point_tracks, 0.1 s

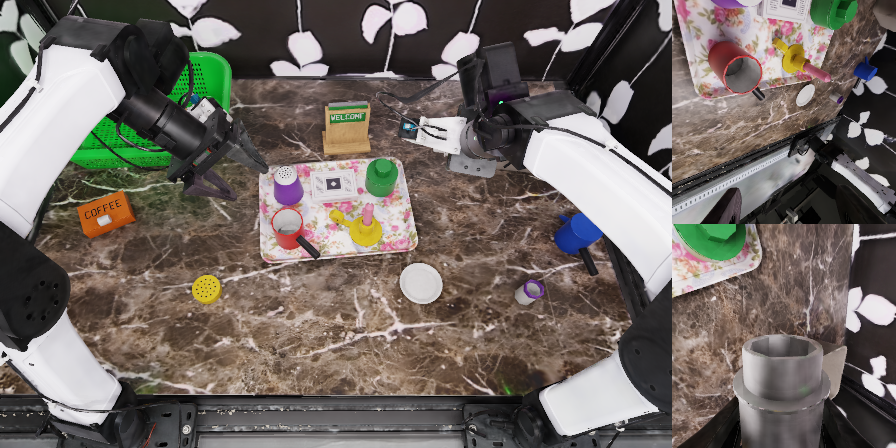R 214 -134 679, 8 -12 99, 18 -98 -13, 49. L -132 -65 590, 64 48 61, 76 -52 -39, 65. Camera 719, 1 -45 -89
0: (485.0, 136.7, 0.561)
1: (460.6, 163.9, 0.684)
2: (469.7, 122.3, 0.675)
10: (171.0, 127.5, 0.517)
11: (264.9, 162.1, 0.573)
12: (225.3, 195.2, 0.606)

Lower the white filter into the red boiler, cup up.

0: (471.5, 146.1, 0.540)
1: (435.2, 163.5, 0.662)
2: (446.1, 129.3, 0.653)
10: (199.7, 124.2, 0.527)
11: (294.4, 151.4, 0.567)
12: (258.8, 190.4, 0.606)
